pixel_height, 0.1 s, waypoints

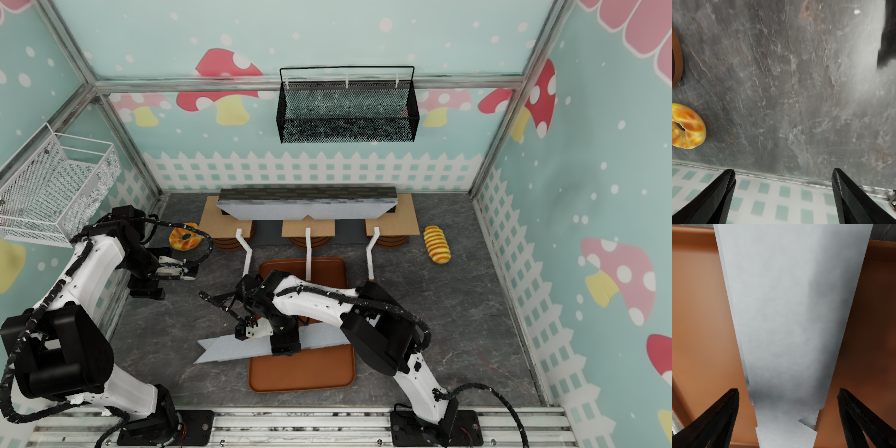R -120 856 318, 2 100 0, -15 1 99, 78. L -440 765 429, 0 99 16, 1 16 -99, 78. Camera 894, 0 78 63, 100 0 0

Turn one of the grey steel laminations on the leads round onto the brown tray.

R288336038501500501476 L163281130500499500499
